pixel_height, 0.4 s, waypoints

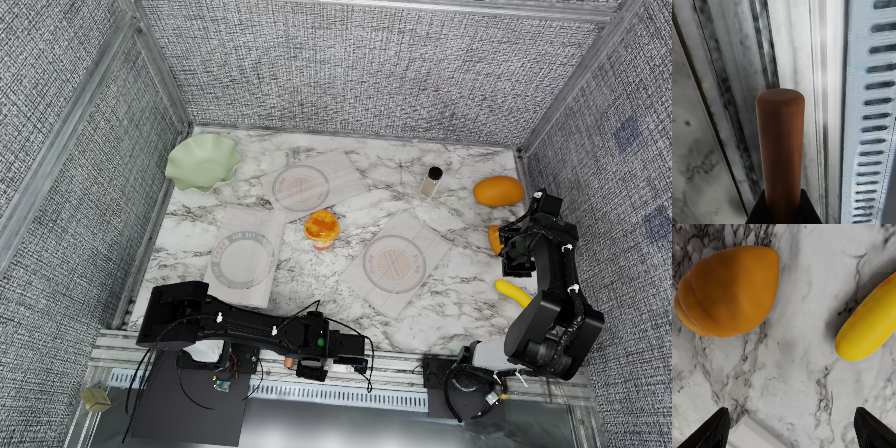R 464 874 390, 10 97 20, -3 20 -98, 76. L -25 936 142, 0 100 -1, -20 -1 -98, 17. Camera 983, 2 87 48, 100 -2 0

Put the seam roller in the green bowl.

R490232128517444482501 L298328112500447492483
